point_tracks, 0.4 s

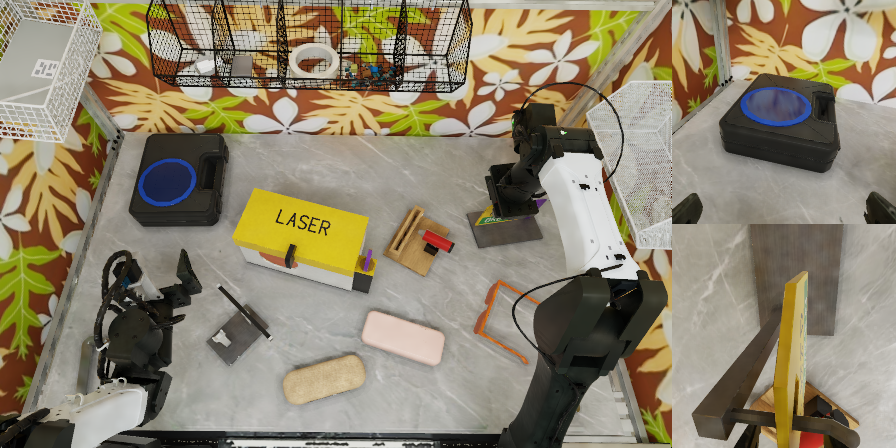R 321 -36 797, 1 30 95, 12 95 -30, 38. L -332 70 743, -20 -80 57, 97 -23 3, 93. Camera 834, 1 -46 -89
0: (522.0, 181.7, 0.683)
1: (492.5, 192.7, 0.806)
2: (499.5, 219.4, 0.788)
10: (155.0, 321.7, 0.675)
11: (188.4, 254.6, 0.745)
12: (128.6, 268.5, 0.742)

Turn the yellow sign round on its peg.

0: (522.7, 181.1, 0.679)
1: (492.9, 191.5, 0.802)
2: (499.7, 218.0, 0.786)
10: (155.0, 321.7, 0.675)
11: (188.3, 254.6, 0.745)
12: (128.6, 268.5, 0.742)
